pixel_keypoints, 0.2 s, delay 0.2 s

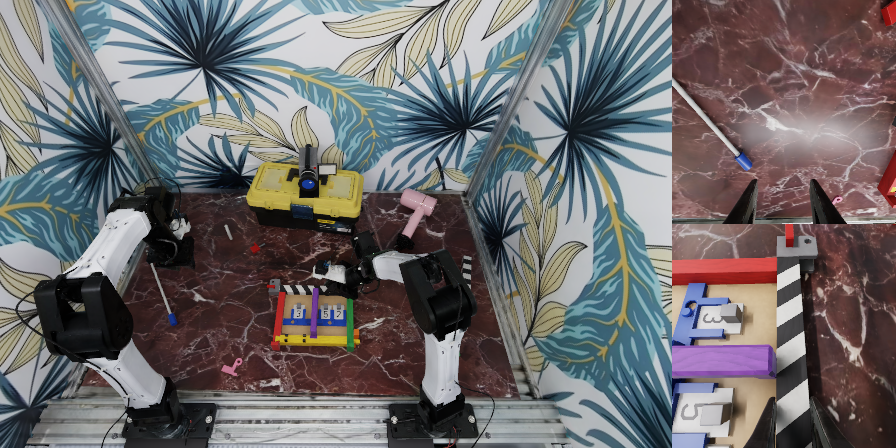R -24 192 959, -72 43 54, 1 -78 63, 22. L -401 112 861, 4 58 81, 100 -9 2, 36. Camera 898, 2 -62 -79

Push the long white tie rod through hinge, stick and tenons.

R521576500491604504491590496 L309517528341550528317561515
